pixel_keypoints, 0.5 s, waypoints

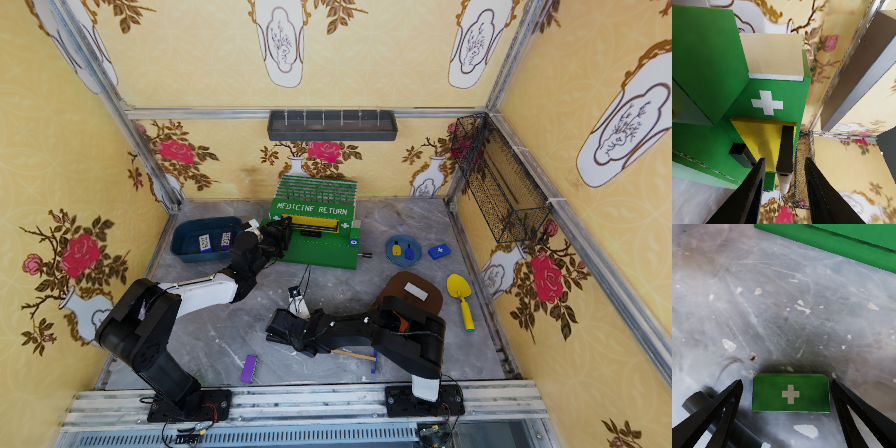R -108 291 880, -20 6 98, 95 -23 21, 91. L -143 3 881, 47 -62 63, 3 -71 -71, 40. Camera 895, 1 -64 -77

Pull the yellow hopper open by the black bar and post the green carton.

R470665513447655511485638512 L429541500452489497454513504
